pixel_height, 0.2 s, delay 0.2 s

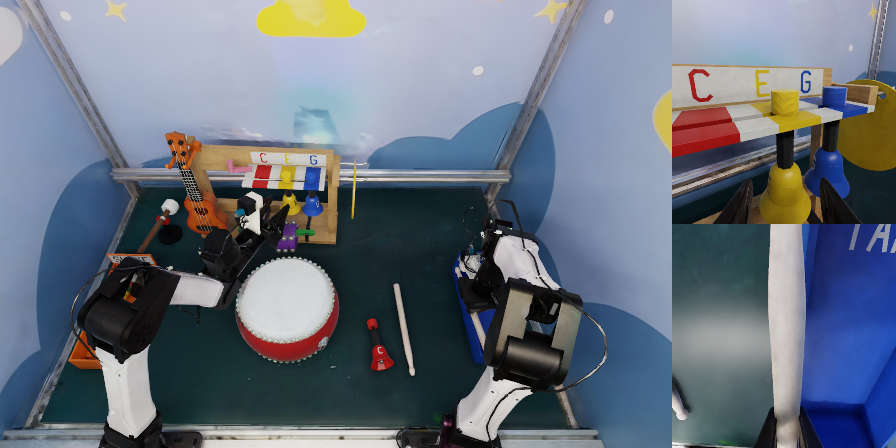R 332 812 414, -1 100 -6, 100 2 8, 15. L -134 670 611, 51 -18 84, 85 1 -52, 48. Camera 893, 1 77 64, 100 -1 0

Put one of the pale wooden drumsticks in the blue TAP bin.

R489306095505505496485 L277205223500500500501
